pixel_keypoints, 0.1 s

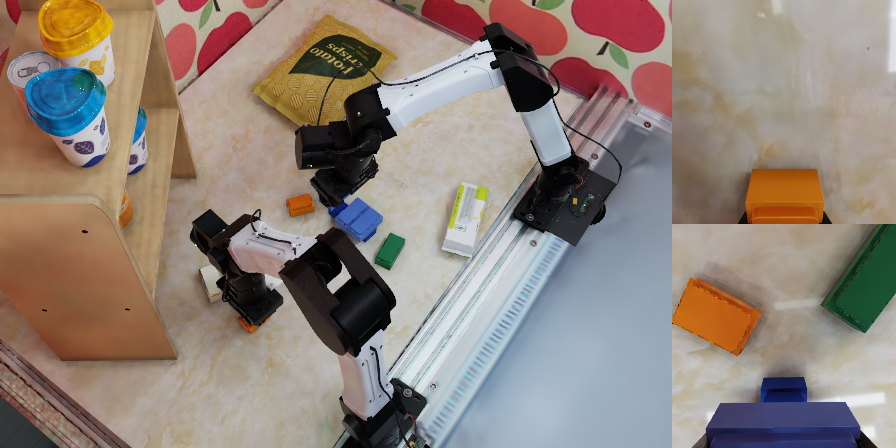R 3 -62 1335, -19 37 91, 69 -61 39, 63. L -142 157 1254, 0 54 84, 69 61 -39, 31. Camera 1170, 1 -53 -85

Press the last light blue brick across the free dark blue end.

R516414507491474508516441504 L412585500426644502412623498
